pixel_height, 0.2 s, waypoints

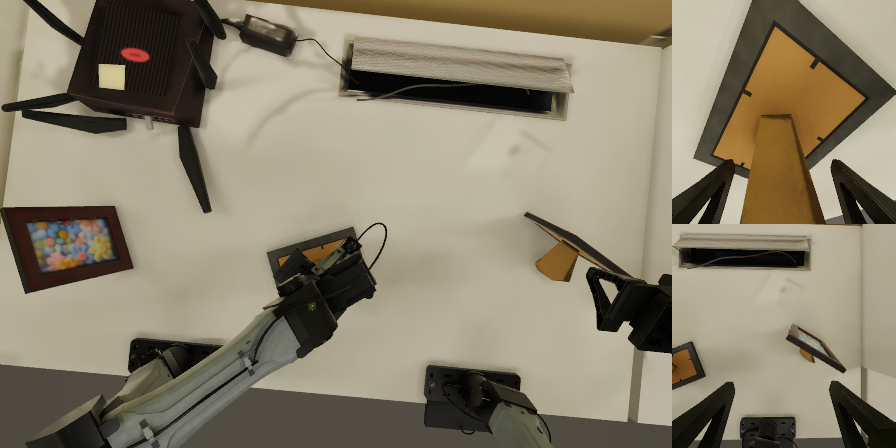R 378 402 -62, 6 89 45, 100 -2 -10, 92. L -28 657 -103, 0 100 1, 75 0 -66, 92. Camera 707, 2 100 2, 100 -2 0

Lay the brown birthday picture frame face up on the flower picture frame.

L315282051500500501460
